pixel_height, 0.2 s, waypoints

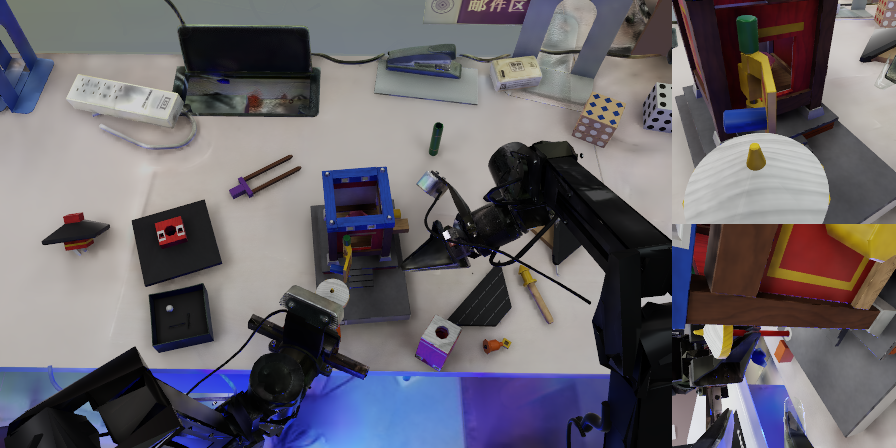R 91 758 355, -86 45 -25, 35 87 35, 24. L -16 798 315, 42 25 87, 90 -1 -43, 6. Camera 862, -1 88 48, 100 1 0

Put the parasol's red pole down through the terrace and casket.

R412265104500500500499 L332304064499500501513
